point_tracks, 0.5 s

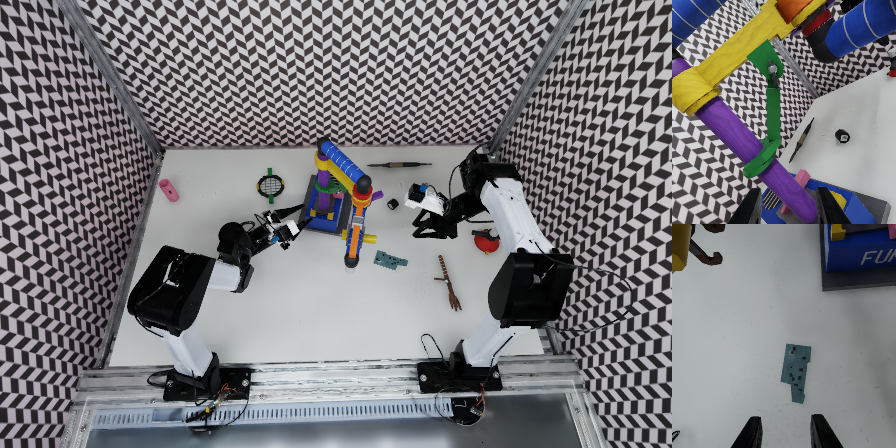R 203 12 874, -65 40 65, 17 -76 63, 32. L -82 -26 882, 84 -51 19, 47 86 22, 35. Camera 943, 2 -49 -87
0: (460.5, 208.2, 0.796)
1: (417.8, 237.1, 0.857)
2: (418.1, 221.1, 0.890)
10: (261.0, 238.3, 0.859)
11: (308.7, 223.2, 0.888)
12: (297.9, 204.1, 0.876)

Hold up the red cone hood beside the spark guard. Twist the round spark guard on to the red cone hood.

0: (470.9, 202.9, 0.817)
1: (439.9, 236.7, 0.895)
2: (440.2, 220.7, 0.926)
10: (260.5, 243.5, 0.880)
11: (301.6, 220.7, 0.928)
12: (287.6, 205.4, 0.923)
